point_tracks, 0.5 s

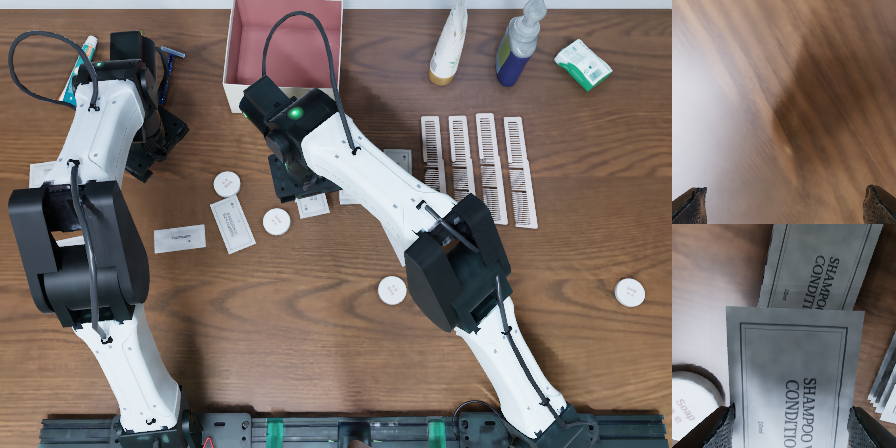R -44 -60 898, -2 23 97, 97 -23 7, 46. L -292 -107 908, -17 25 95, 54 -79 30, 62. Camera 891, 1 -32 -95
0: (305.8, 161.2, 0.782)
1: (288.1, 191.0, 0.896)
2: (328.6, 181.9, 0.901)
10: (142.9, 126.7, 0.793)
11: (170.6, 138.3, 0.920)
12: (138.4, 176.7, 0.896)

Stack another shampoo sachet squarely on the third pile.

0: (304.7, 137.8, 0.798)
1: (289.1, 160.2, 0.916)
2: (326.5, 160.6, 0.917)
10: (80.3, 118.8, 0.788)
11: (107.2, 131.1, 0.914)
12: (88.6, 176.5, 0.888)
